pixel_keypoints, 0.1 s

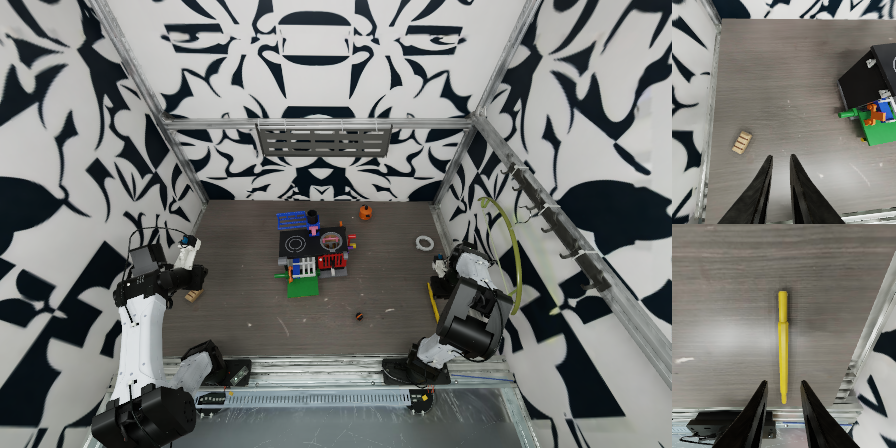R 362 251 860, -1 64 77, 100 -1 2, 34. L -412 147 756, 5 2 100, 100 8 -5, 21. Camera 891, 1 -63 -77

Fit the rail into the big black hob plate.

R615583511594608511612606511 L339583501375572500359569501
